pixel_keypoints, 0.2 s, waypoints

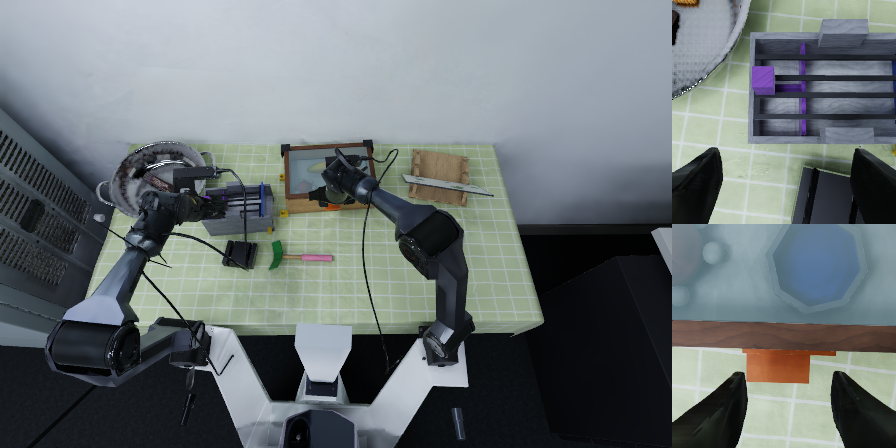R -1 -65 979, -4 21 98, 99 -10 7, 44. L -325 -39 865, -6 -3 100, 100 -7 5, 69. Camera 938, 2 -46 -89

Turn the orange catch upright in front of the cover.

R502445500487467500513463500 L351475500388475500349479500
